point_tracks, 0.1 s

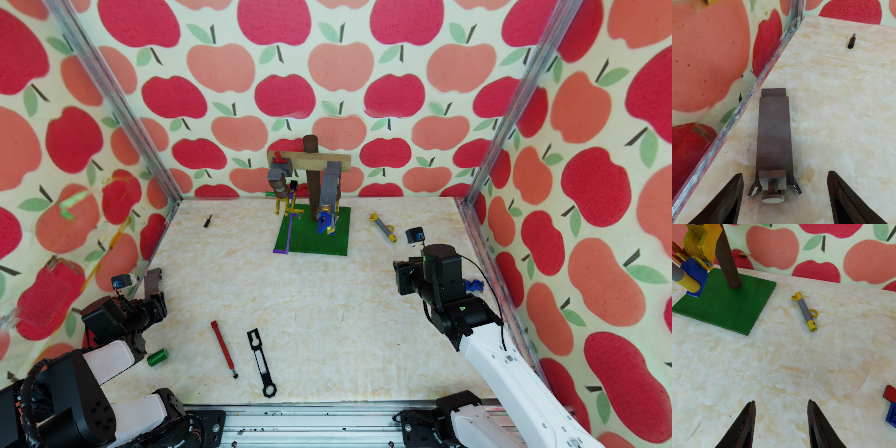R 171 99 701, -19 -24 95, 97 -19 14, 39. L -522 210 779, -30 -27 92, 94 -26 23, 64. Camera 798, 0 -65 -76
0: (428.0, 285.2, 0.587)
1: (393.0, 265.9, 0.697)
2: (415.2, 261.1, 0.705)
10: (132.3, 325.4, 0.669)
11: (164.3, 294.6, 0.789)
12: (131.5, 304.4, 0.770)

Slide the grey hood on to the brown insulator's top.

0: (428.7, 285.6, 0.582)
1: (392.7, 265.6, 0.691)
2: (415.1, 260.5, 0.700)
10: (130.8, 323.0, 0.679)
11: (161.4, 292.7, 0.798)
12: (129.0, 303.4, 0.778)
